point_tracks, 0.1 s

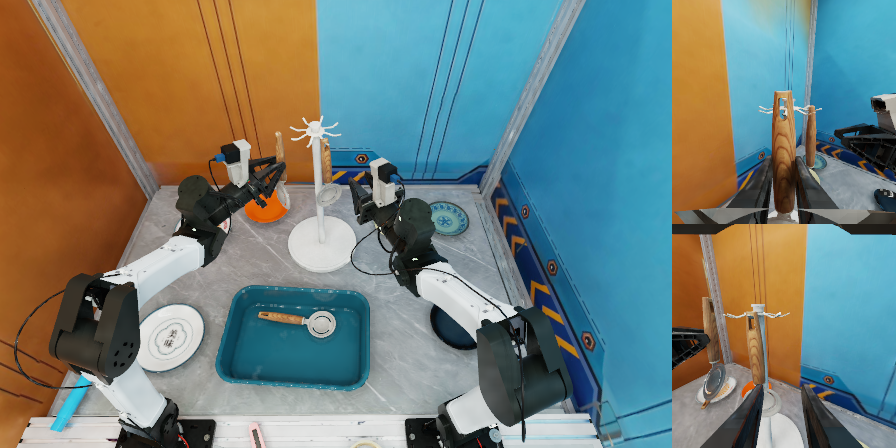R 53 -98 765, -49 -75 44, 87 -38 32, 39. L -128 -132 761, 75 -63 21, 63 59 -50, 23. Camera 868, 0 -64 -77
0: (390.4, 220.3, 0.713)
1: (348.6, 184.0, 0.756)
2: (371.3, 175.0, 0.775)
10: (232.8, 197.3, 0.735)
11: (282.9, 168.9, 0.750)
12: (272.0, 158.9, 0.772)

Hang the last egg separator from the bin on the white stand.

0: (384.2, 222.8, 0.712)
1: (340.3, 192.1, 0.764)
2: (362.6, 181.3, 0.783)
10: (237.2, 197.4, 0.745)
11: (285.8, 168.8, 0.762)
12: (276.5, 160.4, 0.781)
